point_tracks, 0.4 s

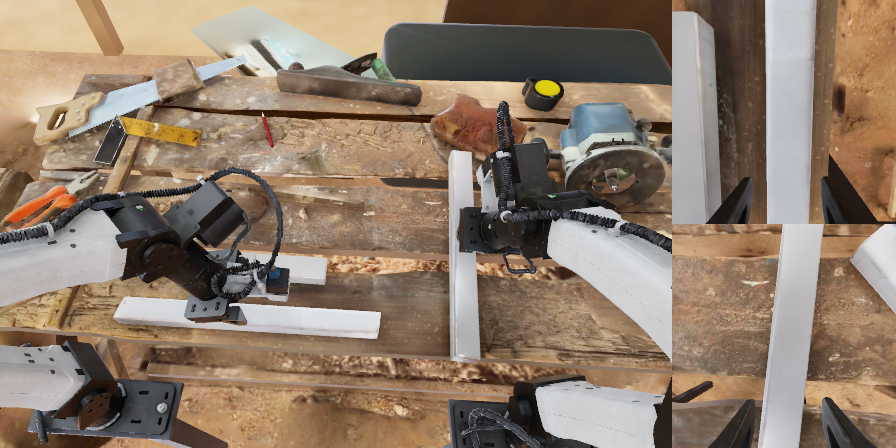R 234 17 724, -5 10 99, 100 5 5, 47. L -146 126 672, 33 52 79, -6 85 -53, 48. Camera 698, 0 -54 -84
0: (507.4, 228.2, 0.604)
1: (455.6, 233.5, 0.722)
2: (494.9, 235.3, 0.725)
10: (197.9, 271.9, 0.578)
11: (238.6, 326.2, 0.654)
12: (246.2, 285.0, 0.690)

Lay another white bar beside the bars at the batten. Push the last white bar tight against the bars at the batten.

0: (492.4, 225.1, 0.623)
1: (450.8, 226.5, 0.744)
2: (490.0, 230.6, 0.741)
10: (198.0, 272.0, 0.577)
11: (239.1, 326.6, 0.654)
12: (246.7, 285.6, 0.690)
